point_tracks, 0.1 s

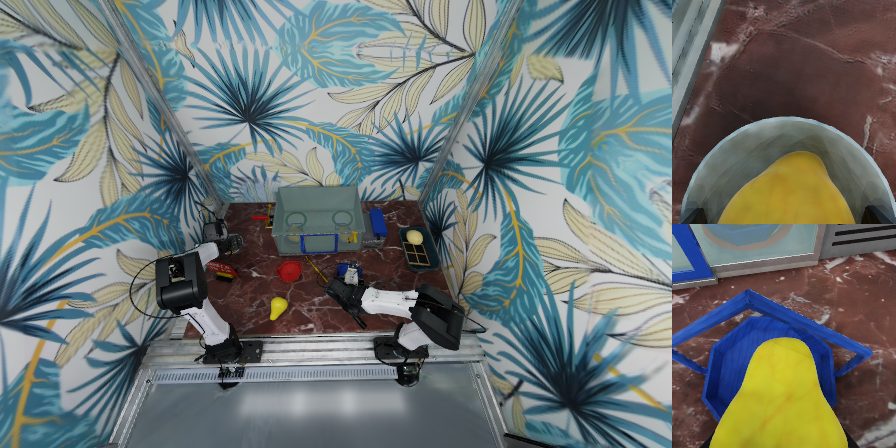R 62 236 899, 8 -20 98, 99 11 -6, 55. L -500 92 1002, -20 1 98, 96 -21 20, 83. Camera 923, 3 -60 -80
0: (350.2, 294.3, 0.782)
1: (341.8, 278.4, 0.901)
2: (359.5, 280.7, 0.897)
10: (222.0, 245.8, 0.885)
11: (241.7, 241.1, 1.013)
12: (218.7, 246.1, 0.992)

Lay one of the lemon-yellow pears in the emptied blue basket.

0: (348.7, 290.6, 0.796)
1: (344.6, 275.8, 0.914)
2: (352.8, 276.7, 0.913)
10: (218.4, 245.1, 0.846)
11: (239.5, 240.7, 0.974)
12: (215.1, 246.0, 0.953)
